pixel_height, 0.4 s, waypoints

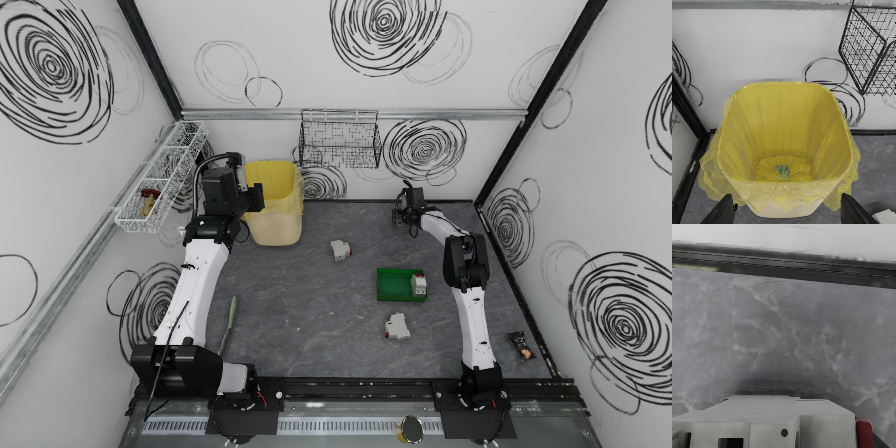R 278 857 758, -5 77 63, 100 0 7, 70. L -237 513 565, 1 37 93, 100 0 -1, 59. Camera 888, 0 76 65, 100 0 0

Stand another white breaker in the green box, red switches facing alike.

R405218044494512500459 L249188375500500500499
